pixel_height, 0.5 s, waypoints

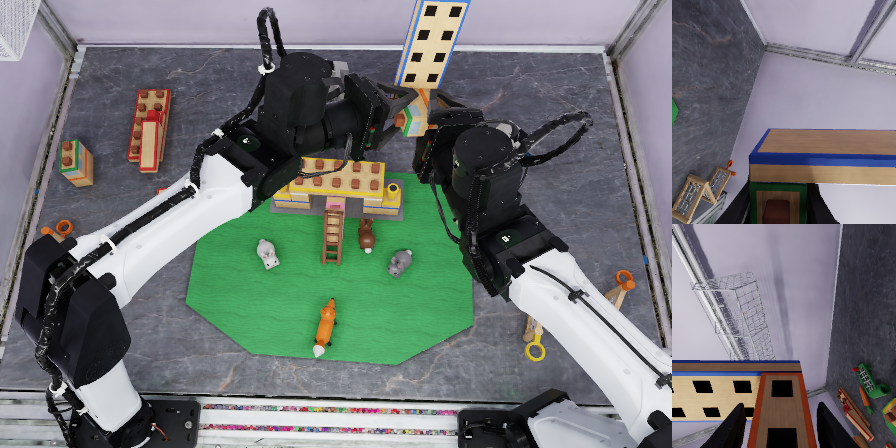R 120 590 408, -19 25 95, -16 95 -28, 50. L 84 587 414, 84 29 45, 18 -94 28, 31. Camera 863, -2 93 38, 100 2 0

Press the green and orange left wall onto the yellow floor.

R455155273491497481501 L381123240500499535469
